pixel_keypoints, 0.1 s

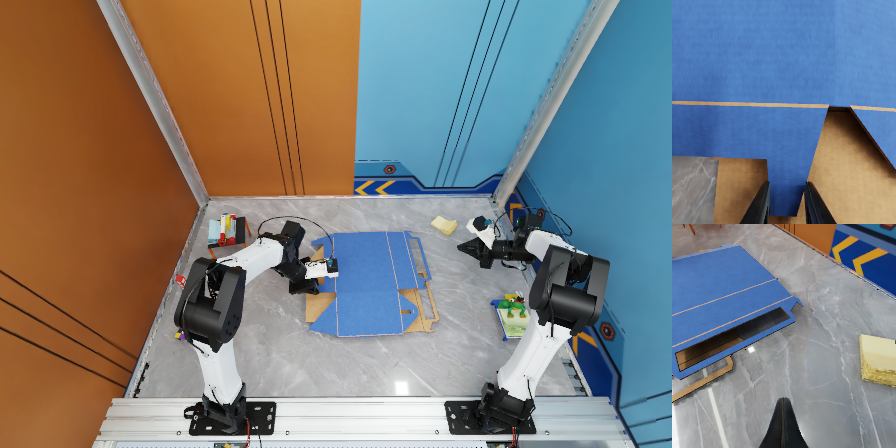R 387 73 961, -74 0 67, 52 -64 56, 0. L -62 192 932, 47 58 67, 5 74 -68, 25. Camera 875, -1 -65 -76

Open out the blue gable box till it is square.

R659539523616541508617533509 L457563493480599500480583492
